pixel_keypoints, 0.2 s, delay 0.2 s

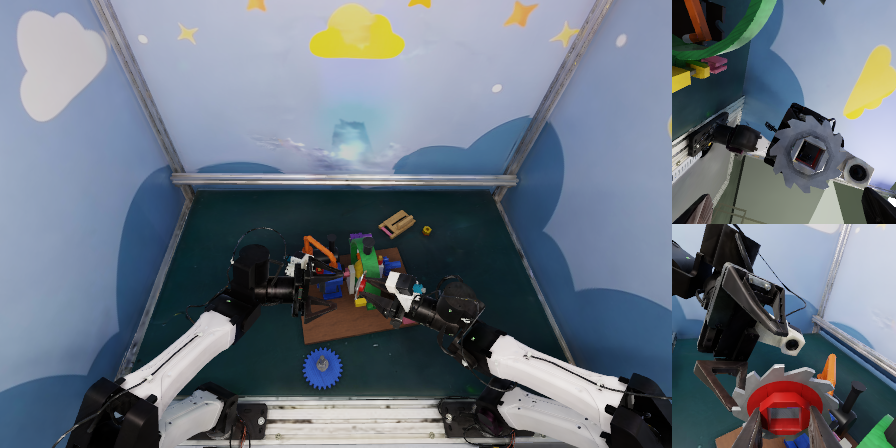R 68 138 701, -91 -32 26, 40 -80 44, 29. L -4 145 707, 98 5 18, 14 -82 -56, 95. Camera 879, 2 -64 -77

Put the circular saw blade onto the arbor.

R586626499528606502535583493 L442591482502560469496617487
